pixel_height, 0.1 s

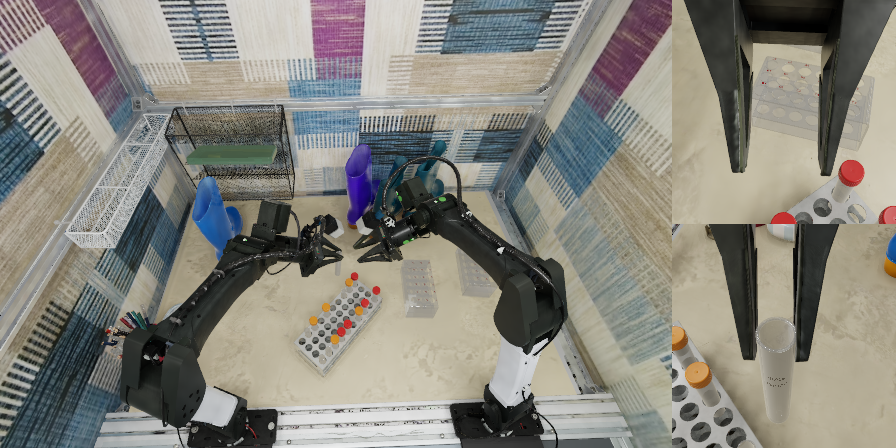R 51 655 440, -86 48 -18, -21 -2 98, 36. L -7 638 423, 85 49 21, 24 0 -97, 14. Camera 887, -1 78 63, 100 1 0

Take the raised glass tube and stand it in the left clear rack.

R360254233496498502501 L337255249499501499496
